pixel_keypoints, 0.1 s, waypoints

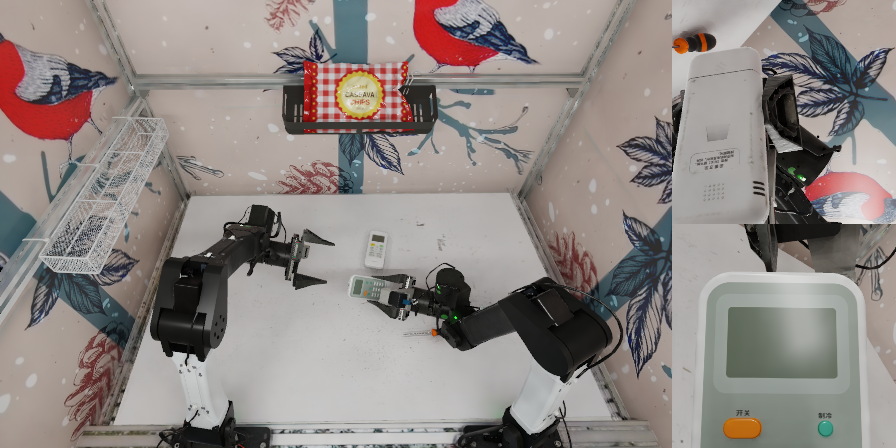R 93 159 871, -92 -18 35, 21 -98 6, 56. L -24 93 856, 97 19 13, 21 -97 -10, 89. Camera 885, 0 -64 -77

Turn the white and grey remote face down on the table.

R588607503536606495541568487 L439550492495533492485594492
